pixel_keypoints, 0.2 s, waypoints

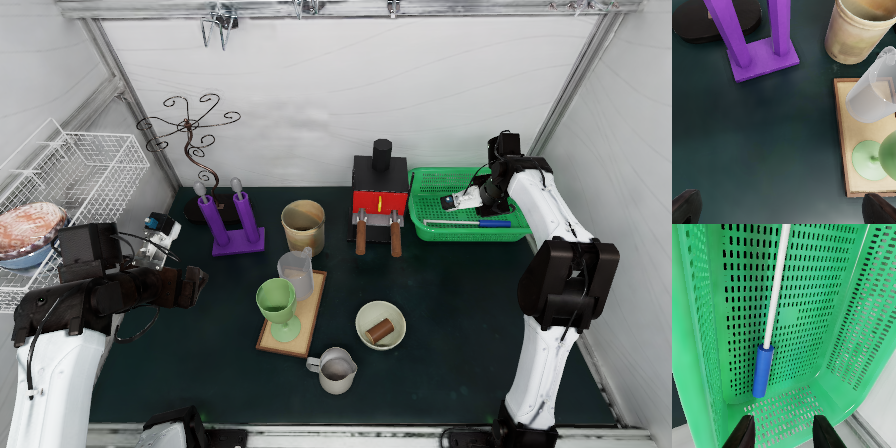R 383 -53 869, 14 21 97, -14 -96 23, 35. L -296 96 623, 15 -2 99, 98 17 -14, 94. Camera 792, -1 -65 -76

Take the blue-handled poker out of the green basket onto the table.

R662443561656478551653446550 L297595500372583501320567499
